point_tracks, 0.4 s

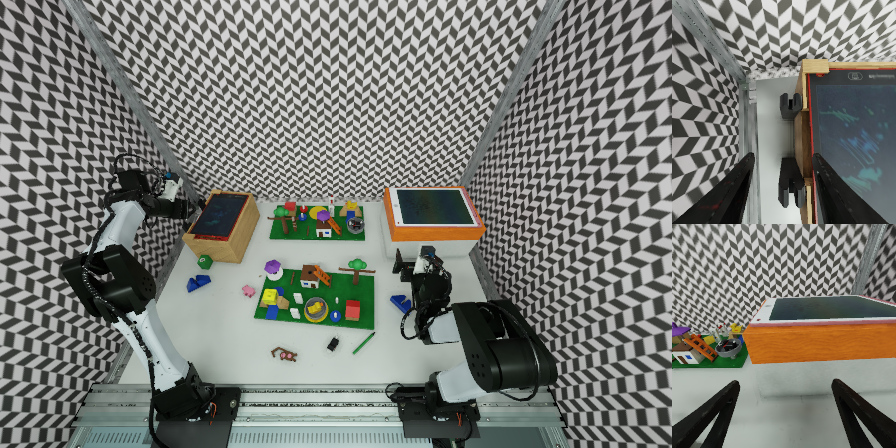R 244 89 773, 2 -71 70, 100 2 0, 92. L -531 -54 863, 6 -2 100, 99 10 -6, 57. Camera 795, -1 -64 -77
0: (422.2, 286.3, 0.689)
1: (395.7, 252.1, 0.774)
2: (431.1, 252.7, 0.773)
10: (158.3, 207.0, 0.743)
11: (195.6, 209.7, 0.860)
12: (174.6, 207.6, 0.865)

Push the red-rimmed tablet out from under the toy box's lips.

10: (159.0, 207.3, 0.754)
11: (196.2, 210.1, 0.871)
12: (175.9, 208.1, 0.877)
